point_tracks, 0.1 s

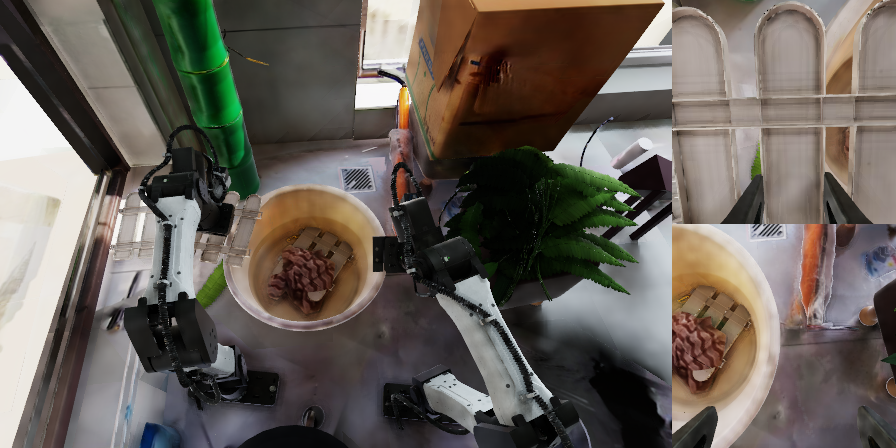R 138 56 797, -3 -2 100, 100 -1 3, 94. L -266 5 883, 2 25 97, 99 14 -6, 38. Camera 961, 1 -54 -84
0: (416.7, 256.9, 0.677)
1: (375.5, 251.3, 0.795)
2: (430.2, 250.5, 0.798)
10: (200.9, 211.4, 0.767)
11: (232.1, 227.8, 0.882)
12: (207.4, 224.2, 0.885)

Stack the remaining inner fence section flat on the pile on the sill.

0: (416.6, 257.0, 0.677)
1: (375.4, 251.3, 0.795)
2: (430.1, 250.5, 0.799)
10: (179.7, 207.6, 0.763)
11: (212.3, 223.3, 0.878)
12: (193.2, 221.0, 0.881)
